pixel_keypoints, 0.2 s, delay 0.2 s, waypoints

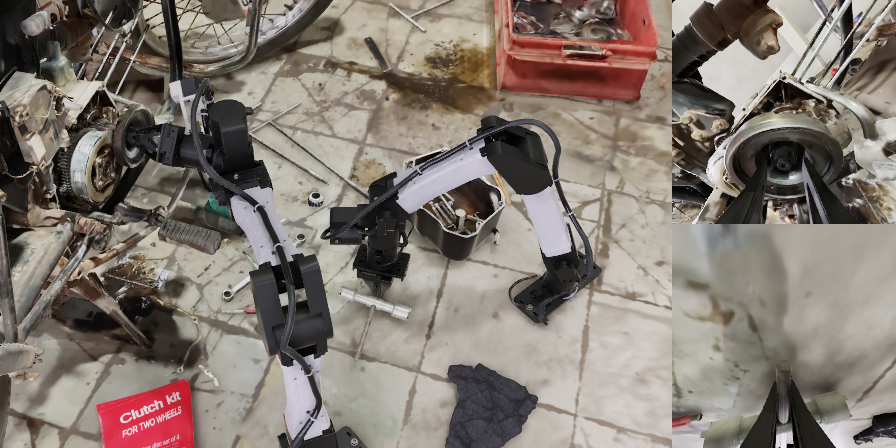R 86 132 1514, 0 72 70, 96 20 -21, 10. L -326 -142 1256, -95 -22 21, 22 -3 97, 33. Camera 1261, 0 -65 -76

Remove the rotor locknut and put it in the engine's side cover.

R545536501532595501554602499 L371392499311372497298369501
